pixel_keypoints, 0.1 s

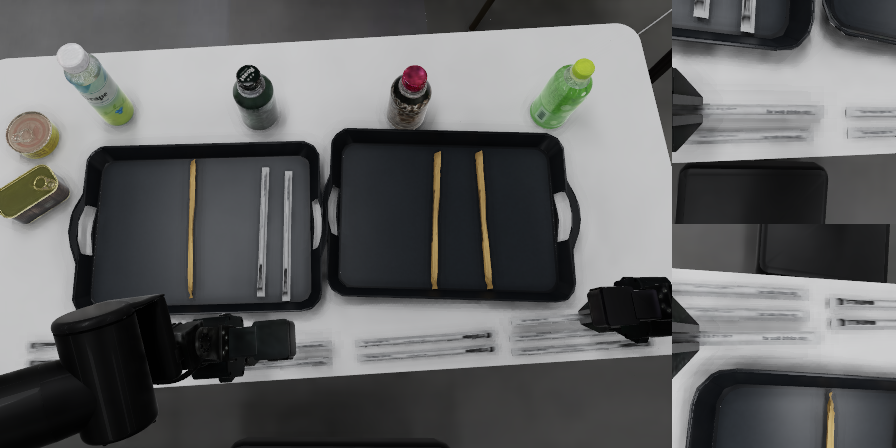R 389 140 817, -31 27 91, -7 -96 27, 8. L -126 187 808, 32 23 92, 7 96 -26, 7. Camera 869, -1 -26 -96

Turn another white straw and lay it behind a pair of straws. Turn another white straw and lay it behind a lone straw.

R819623512754650511751628509 L375683512417697511416673510
